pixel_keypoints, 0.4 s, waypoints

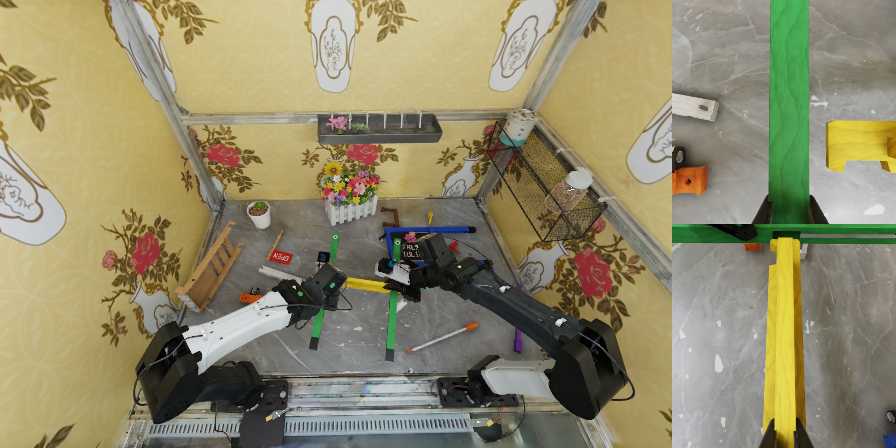R 148 175 797, -66 32 69, 18 -82 55, 10. L -34 196 816, 14 8 99, 98 11 -14, 20. Camera 889, -1 -65 -76

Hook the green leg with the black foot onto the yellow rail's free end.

R588580500551597503552586497 L483613494494602497488600493
